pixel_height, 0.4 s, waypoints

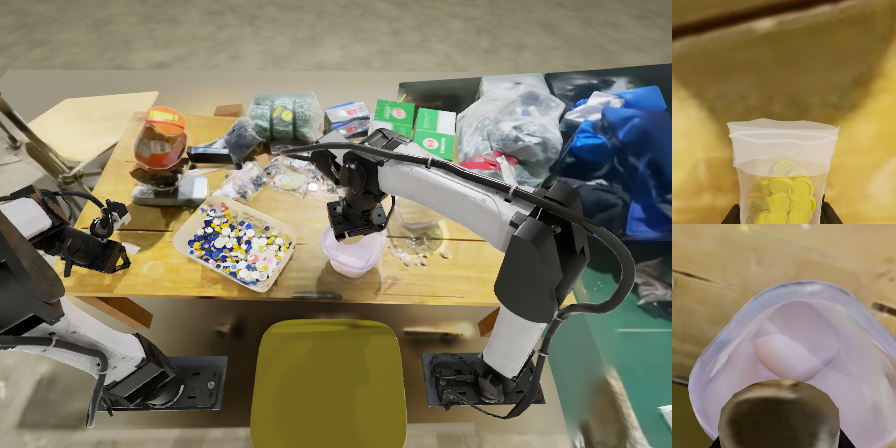R 40 589 348, -7 99 8, 96 5 28, 46. L -485 693 330, 5 98 20, 97 0 -24, 38. Camera 714, 1 85 53, 100 -2 0

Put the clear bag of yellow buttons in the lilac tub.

R353252054496500496455 L115258057496500497462
